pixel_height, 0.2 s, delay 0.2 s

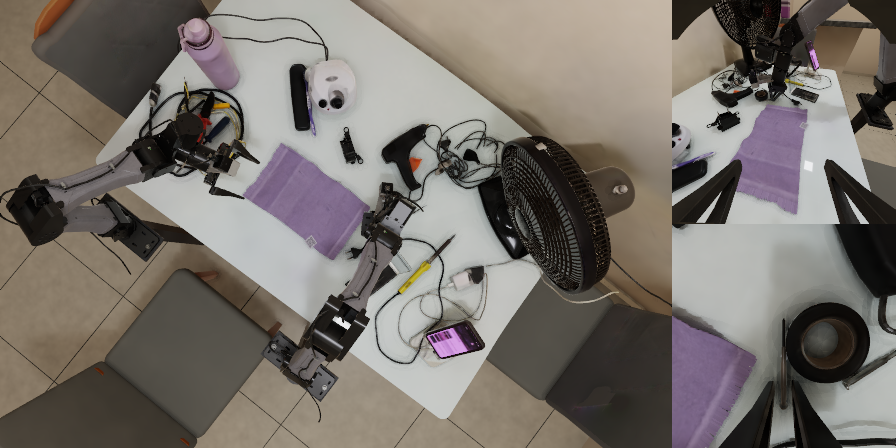R 121 1305 106, 1 95 30, 99 2 -11, 20. L -215 1127 189, 85 37 -36, -39 -2 -92, 91. Camera 1320, 0 100 7, 100 0 0

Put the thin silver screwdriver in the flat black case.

R379219011500500500486 L247179194500500500501
